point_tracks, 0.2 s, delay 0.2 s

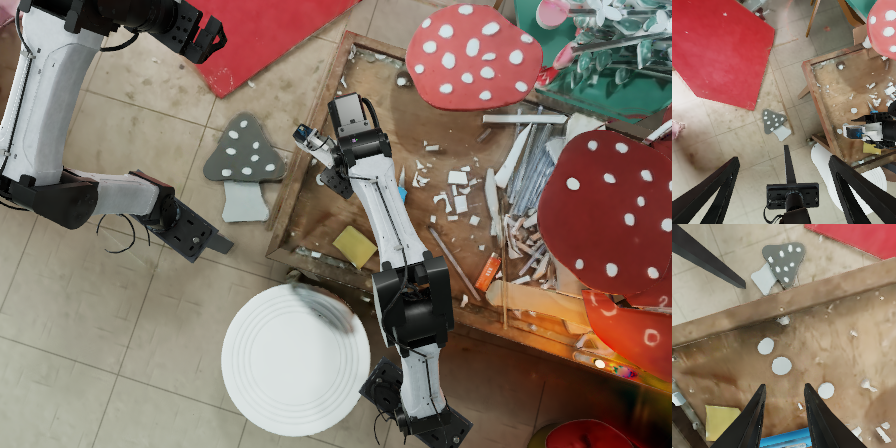R 11 -99 987, -16 5 99, 57 -81 14, 41. L -211 -302 755, 28 -20 94, 79 60 -11, 95. Camera 1010, 0 -15 -99
0: (353.3, 163.3, 0.869)
1: (332.7, 186.1, 0.983)
2: (350.3, 161.6, 0.992)
10: (144.8, 7.4, 0.642)
11: (225.1, 45.0, 0.748)
12: (167.2, 2.9, 0.761)

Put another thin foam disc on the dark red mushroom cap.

0: (348.5, 165.4, 0.878)
1: (329.8, 189.0, 0.992)
2: (346.8, 164.0, 1.000)
10: (144.8, 7.4, 0.642)
11: (225.1, 45.1, 0.748)
12: (167.2, 2.9, 0.761)
